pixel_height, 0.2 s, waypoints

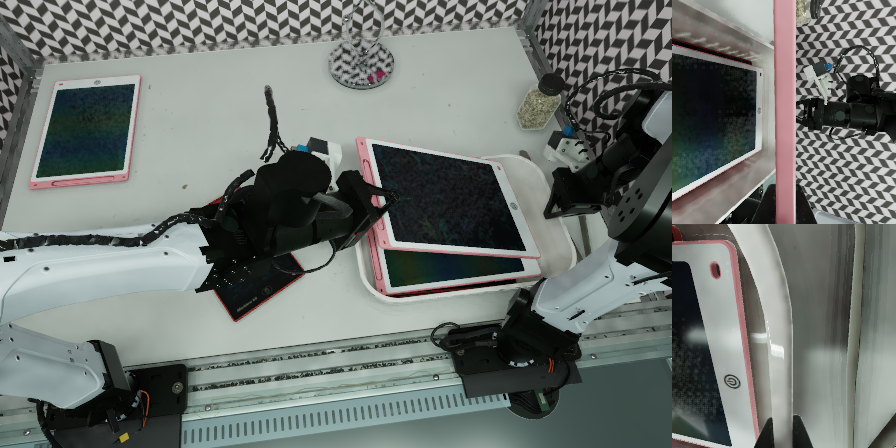R 373 642 358, -22 98 -1, 97 22 12, 7. L 76 511 305, 80 39 46, 39 -92 10, 6. Camera 704, 0 89 46, 100 0 0

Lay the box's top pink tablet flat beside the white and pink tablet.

R550224053492500502493 L391187223507501491494
